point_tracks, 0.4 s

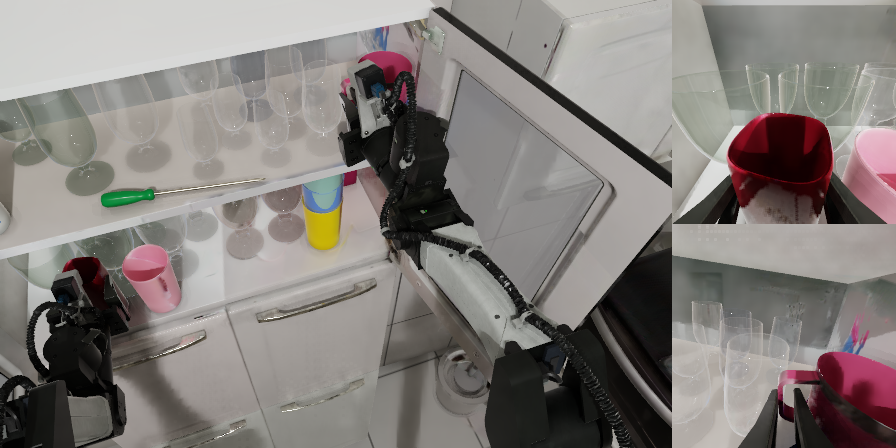R 20 -183 738, -44 -76 48, 89 -43 13, 14. L -423 109 868, -33 -71 62, 94 -26 20, 62. Camera 866, 0 -61 -79
0: (389.6, 155.9, 0.681)
1: (339.0, 102.8, 0.736)
2: (359.8, 93.5, 0.740)
10: (91.2, 348.1, 0.794)
11: (113.7, 280.8, 0.877)
12: (63.7, 294.7, 0.860)

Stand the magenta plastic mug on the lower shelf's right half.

0: (387.9, 154.8, 0.680)
1: (339.8, 100.4, 0.736)
2: (357.3, 92.9, 0.739)
10: (91.3, 349.9, 0.796)
11: (118.7, 281.6, 0.882)
12: (59.1, 297.8, 0.861)
